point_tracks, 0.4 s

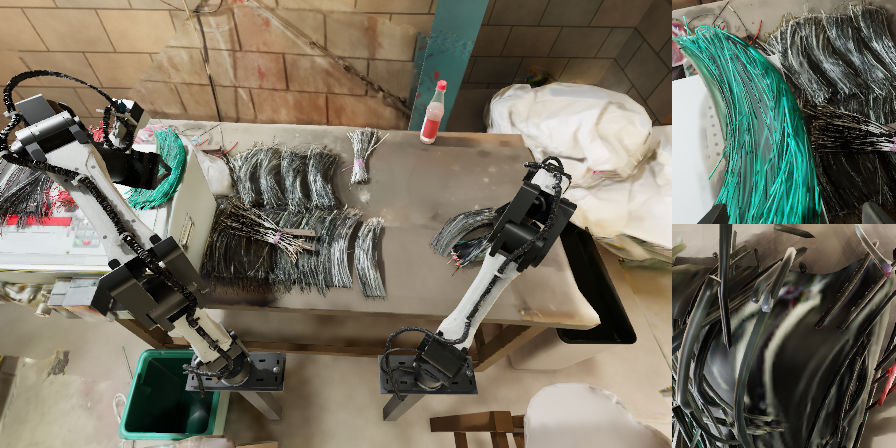R 464 34 1025, -4 53 85, 52 74 -44, 42. L -370 -113 737, 19 -11 98, 96 23 -16, 71. Camera 877, 1 -56 -83
0: (524.5, 211.8, 0.923)
1: (495.9, 227.8, 1.038)
2: (512.0, 244.7, 1.011)
10: (101.5, 164.1, 0.620)
11: (170.4, 171.8, 0.730)
12: (130.2, 162.5, 0.744)

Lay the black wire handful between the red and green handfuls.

0: (524.0, 212.3, 0.923)
1: (496.5, 229.7, 1.035)
2: (510.3, 244.1, 1.012)
10: (100.7, 162.8, 0.601)
11: (171.8, 170.6, 0.711)
12: (130.2, 159.8, 0.725)
